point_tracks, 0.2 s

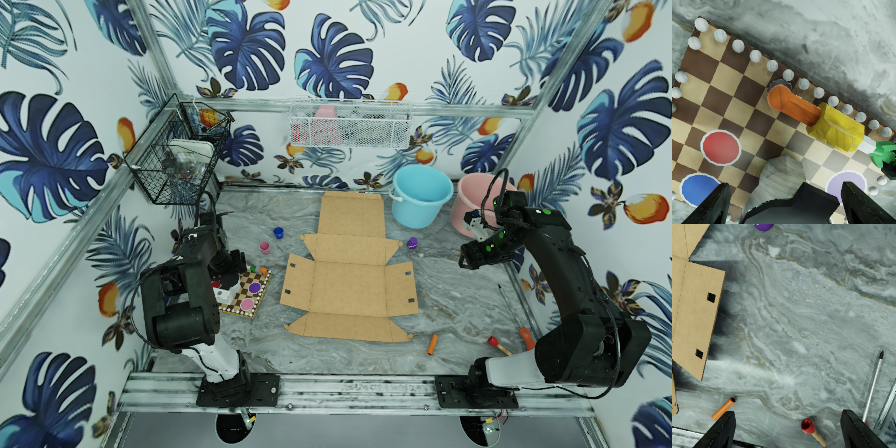R 383 103 777, -10 45 89, 97 -17 19, 71. L -331 155 873, -7 51 86, 95 -22 20, 73. Camera 854, 3 -64 -76
0: (500.9, 244.5, 0.670)
1: (459.6, 264.3, 0.768)
2: (488.2, 258.0, 0.786)
10: (218.4, 258.4, 0.769)
11: (245.0, 270.1, 0.882)
12: (214.1, 277.7, 0.863)

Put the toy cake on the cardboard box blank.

0: (501.0, 244.5, 0.670)
1: (459.8, 264.3, 0.768)
2: (488.2, 258.0, 0.785)
10: (216.5, 260.8, 0.765)
11: (243.4, 276.3, 0.871)
12: (212.1, 284.4, 0.850)
